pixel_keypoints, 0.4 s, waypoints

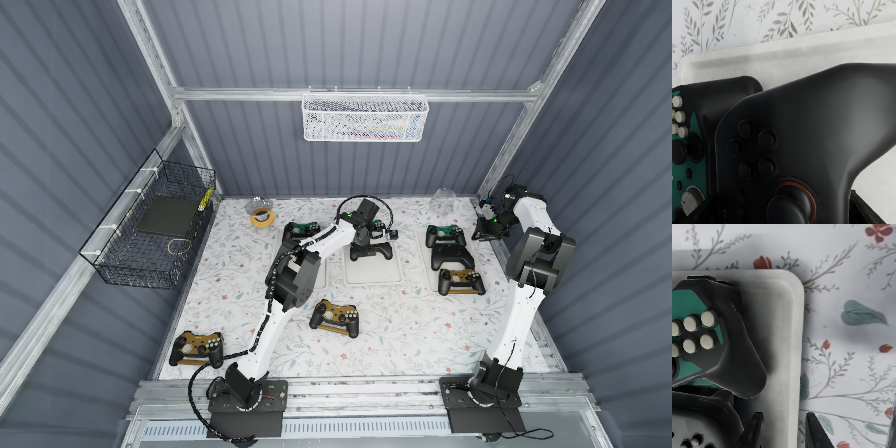R 521 50 1006, -20 45 87, 98 12 16, 25. L 121 69 992, 36 28 89, 4 95 -31, 73. Camera 867, 0 -64 -77

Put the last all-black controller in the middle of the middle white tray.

R664498500634519499647521501 L525521524534542527532522515
